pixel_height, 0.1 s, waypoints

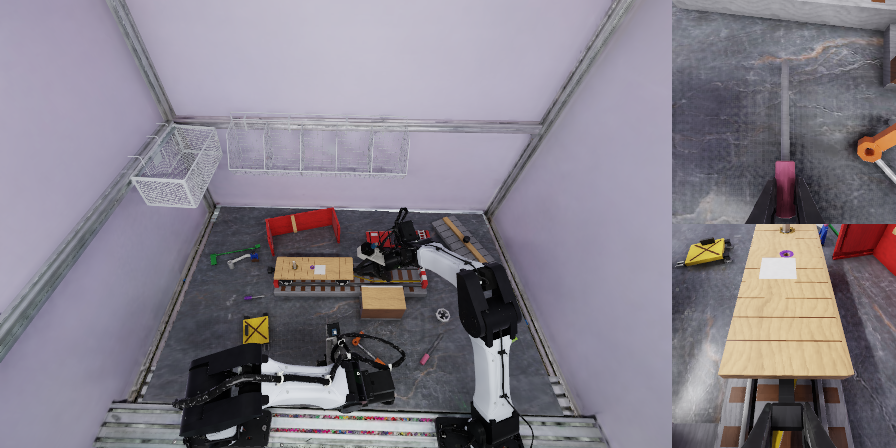R 86 785 465, -85 53 0, 0 0 100, 20. L 0 806 218, -15 74 66, 98 3 19, 12. Camera 859, 1 77 64, 100 -1 0

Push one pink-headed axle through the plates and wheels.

R360270074501500499480 L301332067502517559488
